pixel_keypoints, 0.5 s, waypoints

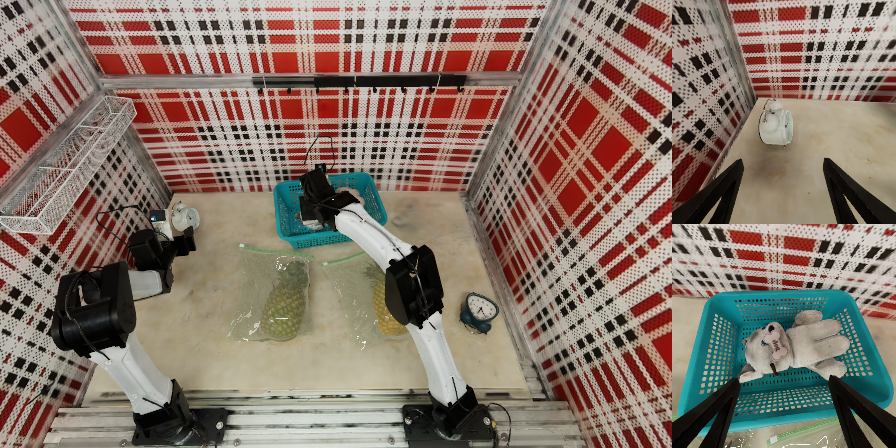R -32 -60 940, -4 -15 99, 99 -12 2, 94. L -485 22 957, -14 -53 84, 99 -9 11, 86. Camera 869, 0 -64 -77

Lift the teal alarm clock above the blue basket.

R536509413512503432556506420 L321538383372523392336505424
